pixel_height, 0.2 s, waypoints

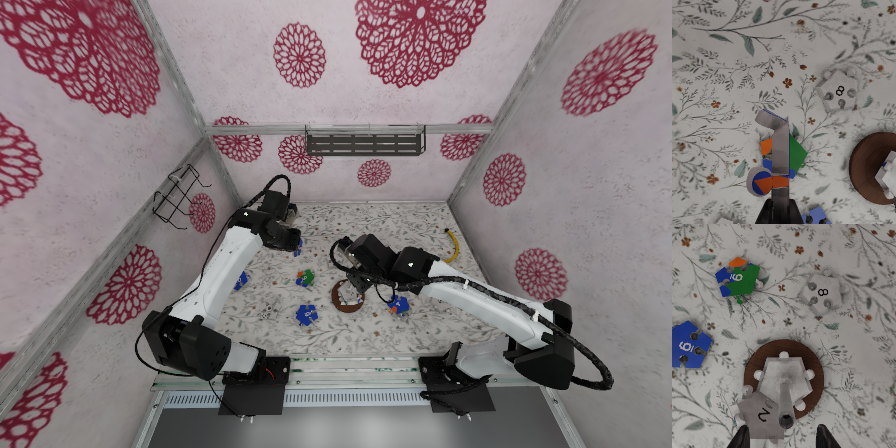R 52 581 286, -38 84 39, 72 1 69, 37. L -146 570 387, 18 91 38, 97 -10 -22, 8. Camera 799, 0 77 64, 100 0 0

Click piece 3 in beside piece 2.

R352274199498499499499 L293244228499500499492
